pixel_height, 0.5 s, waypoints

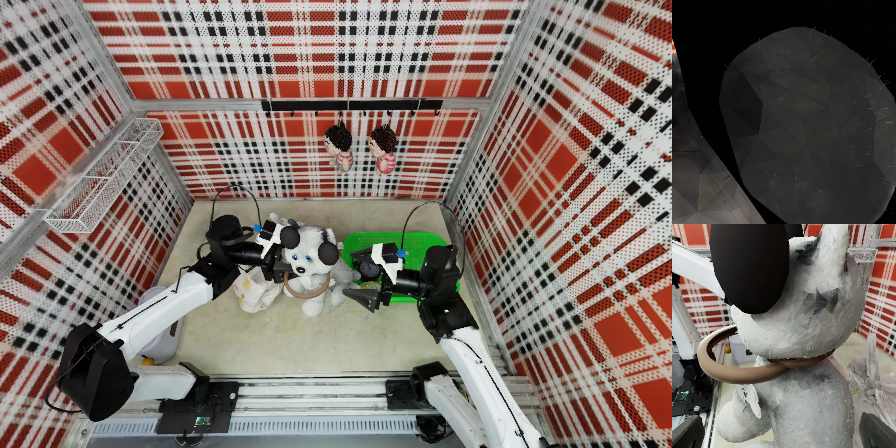R 38 547 315, -98 4 20, 20 1 98, 91. L -71 549 350, 99 1 -13, -13 -1 -99, 62. Camera 887, 0 77 64, 100 0 0

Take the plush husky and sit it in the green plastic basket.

R330262342498501505501 L306260339500500500473
